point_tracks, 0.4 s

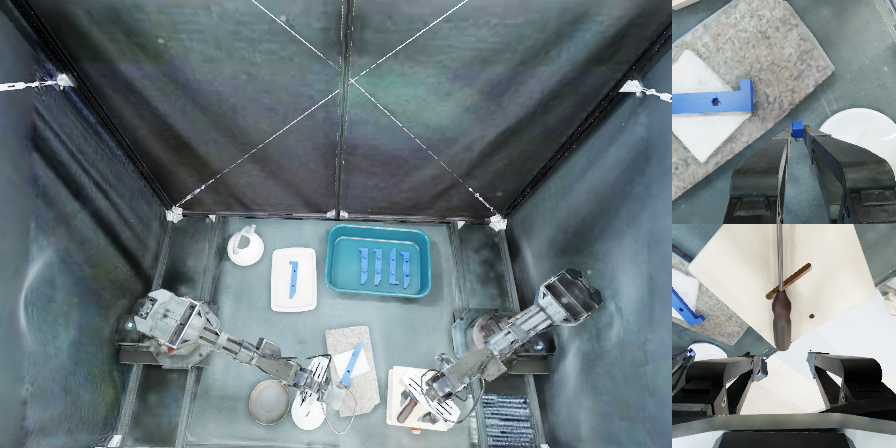R 192 477 978, -27 65 71, 73 62 -29, 46. L -25 475 1090, 44 54 72, -41 83 -38, 8. Camera 1258, 2 -45 -89
0: (432.4, 395.4, 0.893)
1: (401.4, 401.6, 0.988)
2: (421.8, 421.2, 0.969)
10: (306.2, 380.9, 1.004)
11: (324.9, 396.4, 1.084)
12: (329.1, 386.7, 1.095)

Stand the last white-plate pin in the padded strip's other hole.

0: (432.4, 395.3, 0.894)
1: (401.4, 401.6, 0.988)
2: (421.8, 421.1, 0.969)
10: (305.0, 367.5, 1.039)
11: (335.5, 384.2, 1.095)
12: (337.8, 376.5, 1.104)
